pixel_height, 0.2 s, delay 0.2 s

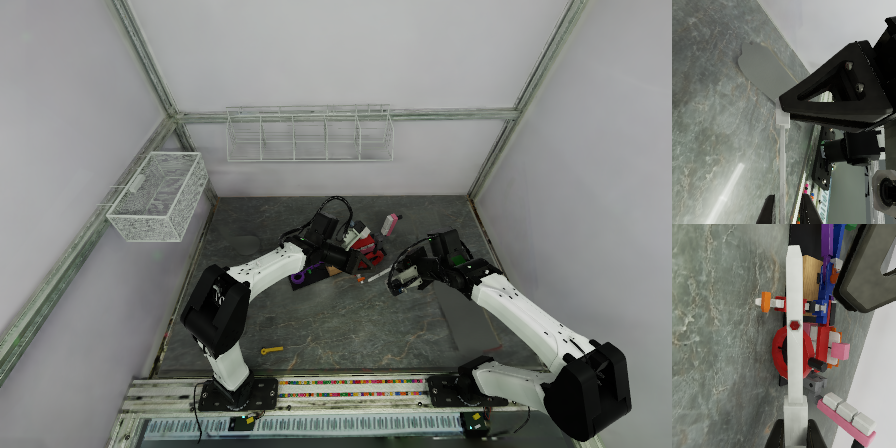R 190 691 411, -51 72 47, -37 -68 63, 12. L 102 677 397, 89 45 -7, 31 -73 -61, 15. Camera 871, 1 77 64, 100 -1 0

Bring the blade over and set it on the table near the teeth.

R405264142476496491488 L360266202504503504515
